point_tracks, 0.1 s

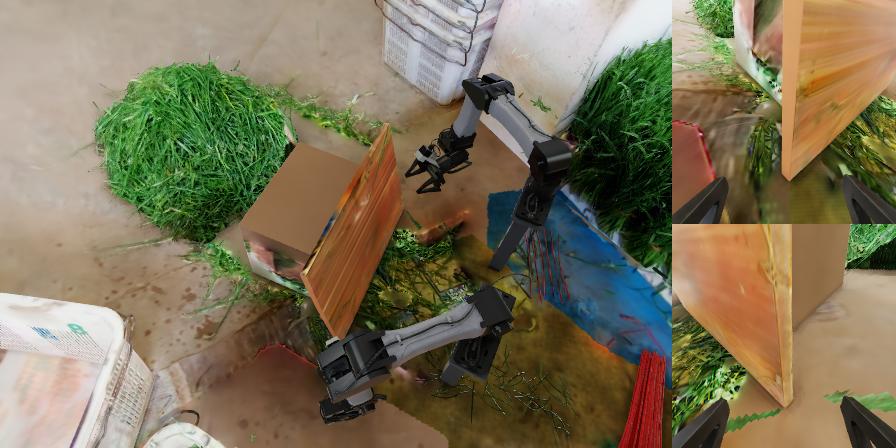R 267 -143 1595, -85 51 10, -31 -66 68, 88. L 5 339 1275, -32 -54 78, 89 -45 6, 92. Camera 1365, 0 -55 -83
0: (445.0, 163.7, 1.583)
1: (421.1, 191.8, 1.558)
2: (407.6, 172.8, 1.632)
10: (353.2, 383.8, 1.181)
11: (356.2, 339.0, 1.278)
12: (319.6, 357.9, 1.272)

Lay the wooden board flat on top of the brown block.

0: (445.6, 166.5, 1.590)
1: (421.0, 192.6, 1.558)
2: (407.4, 173.0, 1.629)
10: (354.7, 385.1, 1.190)
11: (357.4, 338.7, 1.281)
12: (320.1, 356.4, 1.273)
